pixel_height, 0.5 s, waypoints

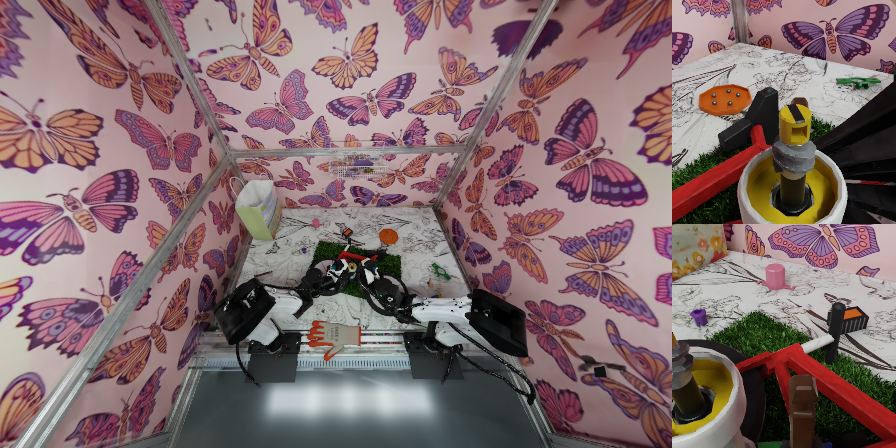R 91 740 363, -47 27 84, 87 -1 49, 7. L 48 733 352, 86 15 49, 50 0 -87, 22. Camera 883, -1 77 64, 100 2 0

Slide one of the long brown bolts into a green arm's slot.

R360268142500499500493 L351271151500499500493
